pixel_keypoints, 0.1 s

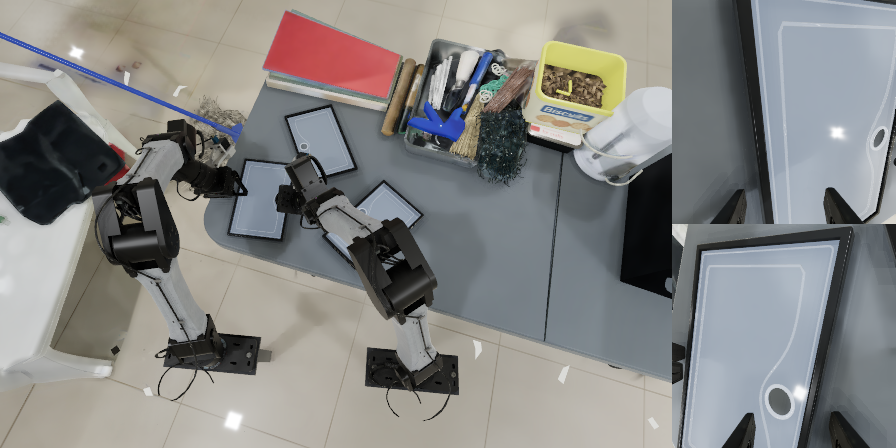R -127 -62 957, -50 -8 86, 86 10 50, 48. L -259 -81 960, 48 28 83, 87 -2 -49, 49. Camera 902, 1 -35 -94

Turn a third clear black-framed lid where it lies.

R469471510436468509463473511 L369429506413454508396457503
